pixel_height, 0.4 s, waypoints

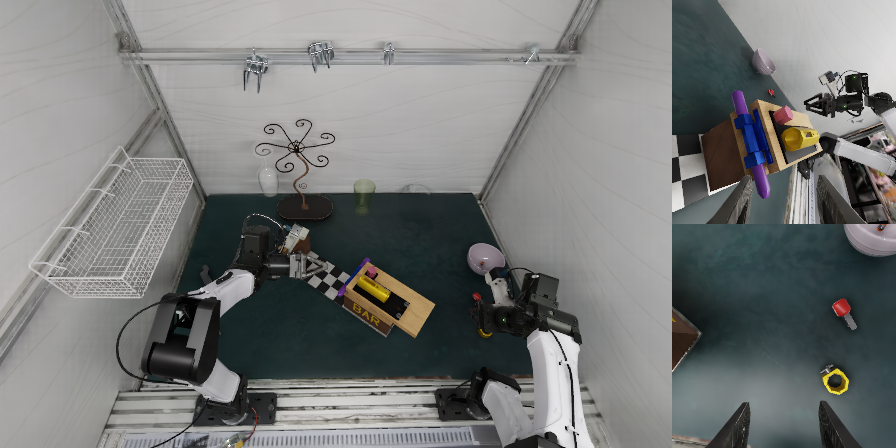R 395 752 329, -13 87 47, 99 13 4, 49. L -32 696 438, 98 16 9, 18 -80 -57, 45. Camera 887, 1 76 65, 100 -1 0

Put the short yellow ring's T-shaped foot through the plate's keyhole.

R499333049535437499501 L322266192500500500501
